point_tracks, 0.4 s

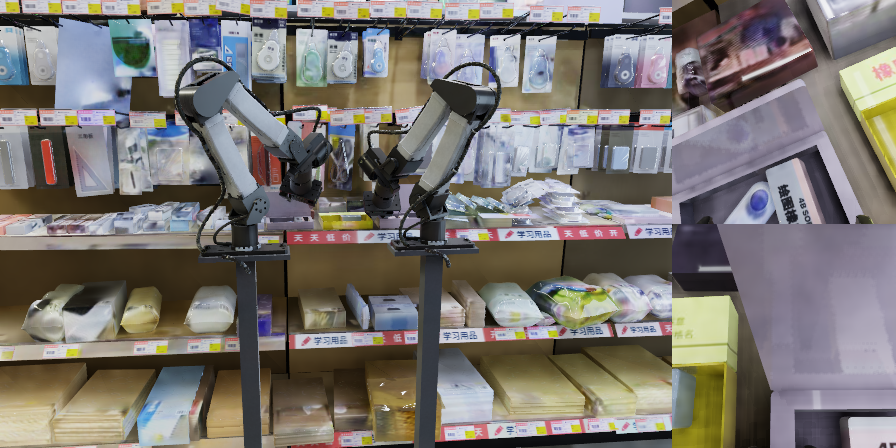R 122 -21 1494, -7 50 86, 100 -2 9, 20. L -99 -63 1442, -6 45 89, 95 31 -9, 62. Camera 329, 0 -98 -22
0: (384.0, 194.0, 1.391)
1: (370.9, 216.8, 1.492)
2: (384.5, 216.6, 1.496)
10: (300.8, 179.2, 1.336)
11: (314.7, 206.1, 1.439)
12: (287.4, 197.4, 1.446)

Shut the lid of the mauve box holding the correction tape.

0: (384.0, 194.0, 1.391)
1: (371.0, 216.7, 1.493)
2: (384.5, 216.5, 1.496)
10: (299.4, 177.9, 1.331)
11: (317.8, 208.5, 1.427)
12: (289.4, 188.3, 1.455)
